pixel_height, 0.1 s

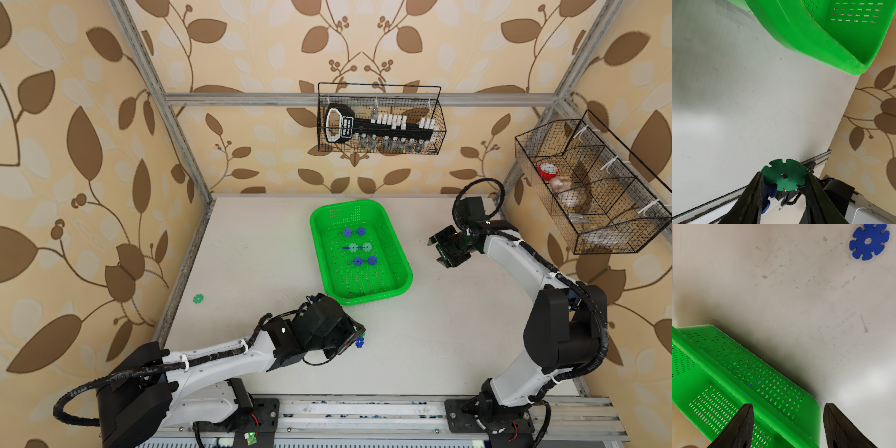R 293 748 513, -25 88 40, 49 47 -73, 49. L 53 770 280, 69 66 30, 57 -75 34, 31. Camera 882, 0 77 64, 100 0 0

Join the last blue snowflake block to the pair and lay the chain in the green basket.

R443267093473504493501 L358328123504496496489
